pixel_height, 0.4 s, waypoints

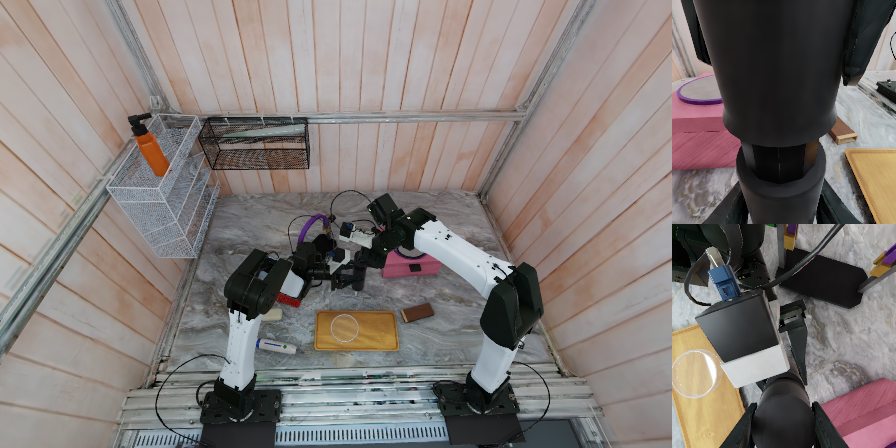R 70 716 456, -46 87 17, 32 -1 95, 38. L 68 804 458, 100 9 2, 2 0 -100, 43. Camera 895, -1 78 63, 100 1 0

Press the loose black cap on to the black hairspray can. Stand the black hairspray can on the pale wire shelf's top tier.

R361259170499500502462 L359272091499500501457
